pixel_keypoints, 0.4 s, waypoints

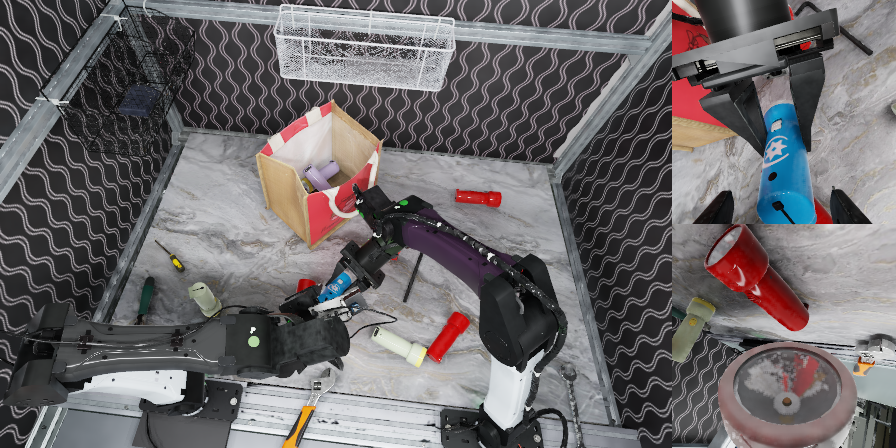R 1 133 799, -67 65 36, 69 73 -4, 33. L -21 150 730, 33 -26 91, 50 86 6, 57. Camera 884, 2 -53 -85

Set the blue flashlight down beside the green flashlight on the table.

R541542500495587499506603501 L466660532501640528481586527
